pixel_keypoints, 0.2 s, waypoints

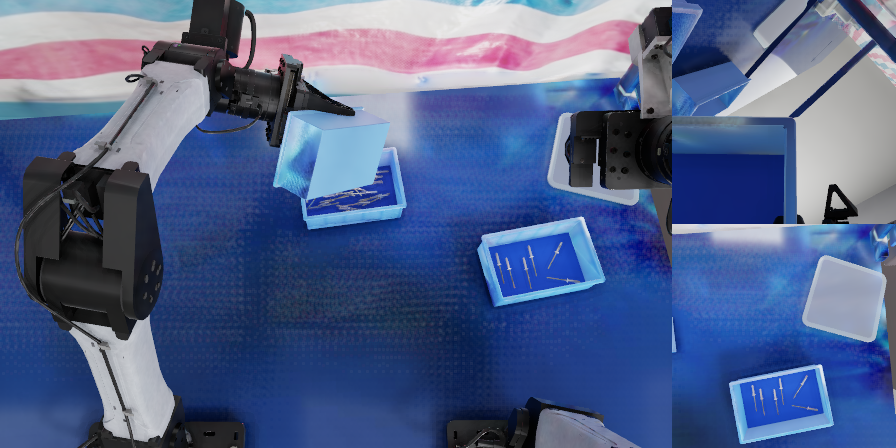R 279 -75 598, 2 -14 99, 100 -2 -2, 95. L 11 -140 770, 95 14 26, 24 -88 -41, 3. Camera 851, -1 -35 -94

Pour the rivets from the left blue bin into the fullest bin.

L399314458497335471491351476
